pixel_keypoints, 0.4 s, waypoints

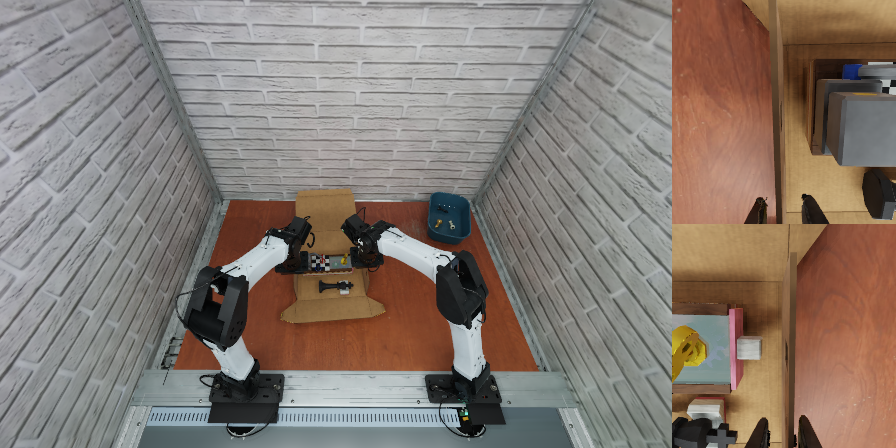R 98 135 937, 1 41 91, 100 -7 2, 18. L -139 154 918, -6 43 90, 100 -3 8, 19. Camera 901, 1 -63 -78

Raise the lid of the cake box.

R526526470516543476530542476 L451532463465548468451550470
